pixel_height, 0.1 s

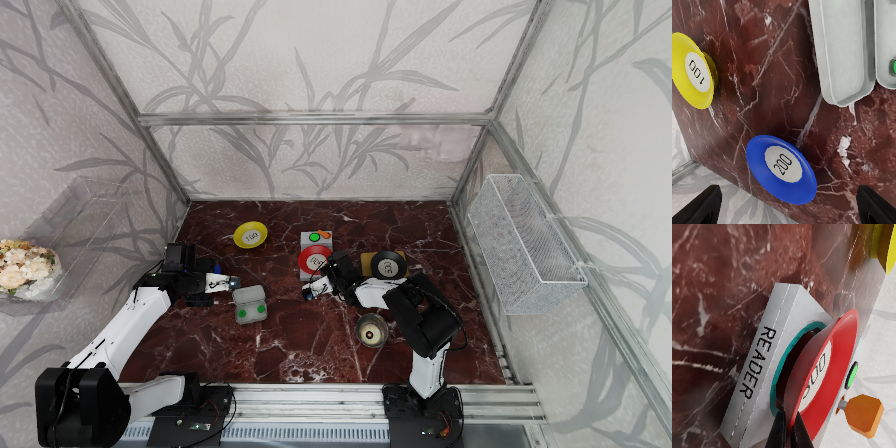R -43 856 481, -43 65 62, -38 -76 54, 5. L -384 782 407, 1 87 49, -1 49 -87, 89. Camera 905, -1 78 63, 100 1 0

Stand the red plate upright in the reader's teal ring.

R326272046499499499508 L211281124500500500501
